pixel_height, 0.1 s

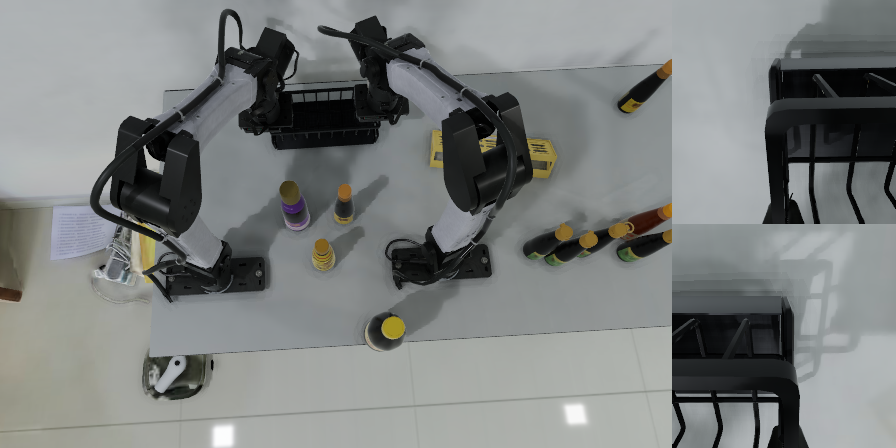R 83 852 485, 0 99 17, 100 -1 7, 3. L -137 851 459, -1 99 16, 100 0 4, 3. Camera 939, 0 96 28, 100 0 0

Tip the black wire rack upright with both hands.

R377114086502501500498 L271121088505498501497
